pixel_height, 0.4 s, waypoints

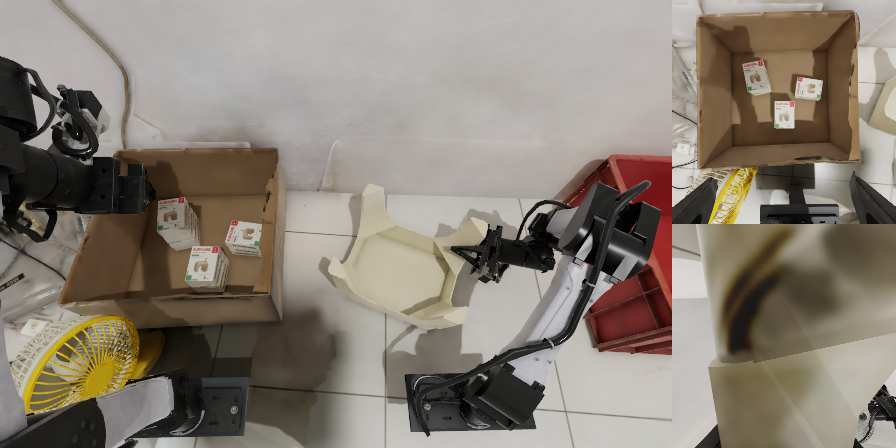R 308 753 378, -90 25 35, -40 -23 -89, 51. L -307 417 280, -1 89 45, 100 0 1, 92. Camera 882, 1 87 49, 100 -1 0

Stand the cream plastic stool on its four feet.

R468201297515490456460 L115194465
